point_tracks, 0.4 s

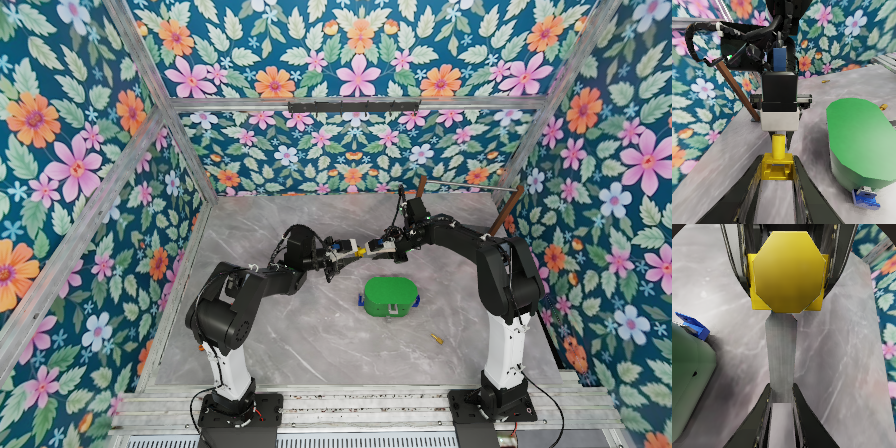R 121 96 944, -71 40 58, -24 -91 33, 19. L 60 83 872, 93 -10 34, 21 92 -31, 28. Camera 888, -1 -63 -78
0: (407.3, 240.9, 0.874)
1: (376.5, 260.8, 0.938)
2: (373.0, 248.9, 0.951)
10: (317.1, 258.8, 0.831)
11: (358.9, 260.9, 0.864)
12: (354.9, 245.1, 0.879)

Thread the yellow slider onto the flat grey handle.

0: (408.1, 240.7, 0.874)
1: (376.5, 257.5, 0.942)
2: (374.7, 251.4, 0.948)
10: (316.4, 259.5, 0.833)
11: (356.7, 257.0, 0.873)
12: (355.0, 250.5, 0.880)
